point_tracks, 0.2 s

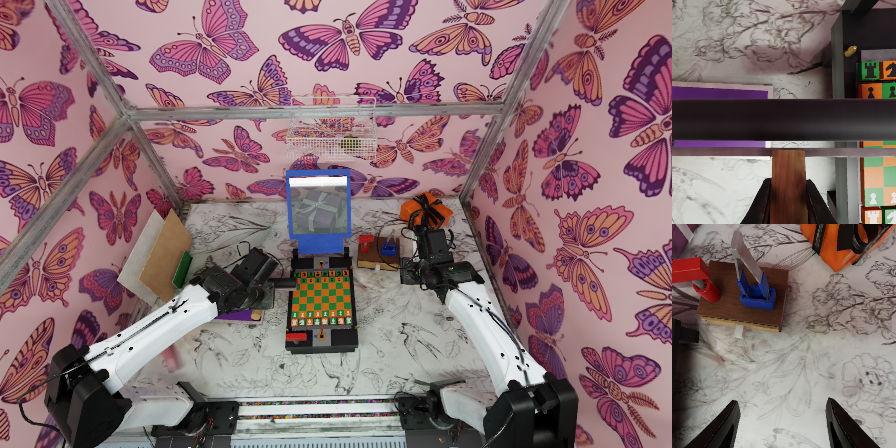R 216 123 812, -1 8 100, 100 -2 1, 60. L -199 196 797, 3 27 96, 100 -1 -3, 22. Camera 888, -1 -63 -78
0: (428.3, 272.4, 0.692)
1: (399.9, 269.0, 0.811)
2: (428.9, 268.2, 0.812)
10: (248.2, 294.8, 0.682)
11: (269.9, 296.4, 0.797)
12: (254.6, 296.4, 0.798)

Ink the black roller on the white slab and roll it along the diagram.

0: (428.3, 272.4, 0.692)
1: (399.9, 268.9, 0.811)
2: (428.9, 268.2, 0.812)
10: (227.0, 293.1, 0.673)
11: (251.0, 290.3, 0.791)
12: (239.7, 289.9, 0.792)
